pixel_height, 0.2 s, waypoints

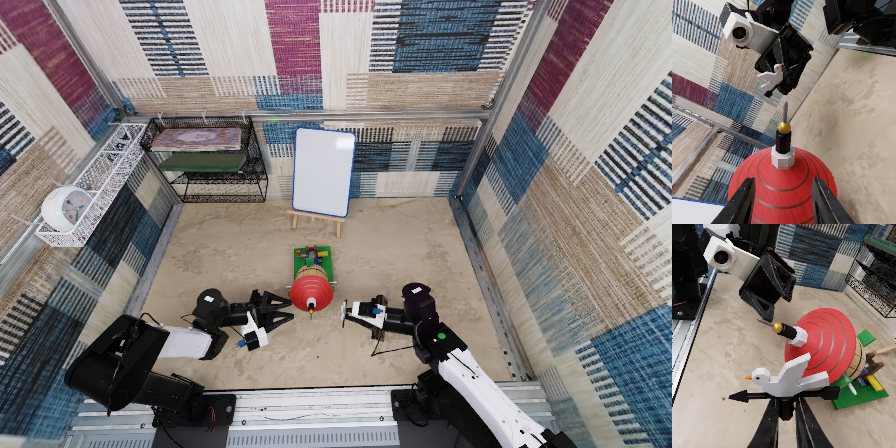R 27 725 286, -92 29 25, 18 -25 95, 9. L -133 739 305, 100 -1 8, 4 89 -46, 41. Camera 902, -1 78 62, 100 1 0

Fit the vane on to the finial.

R337322192543475512491 L288310164499500501501
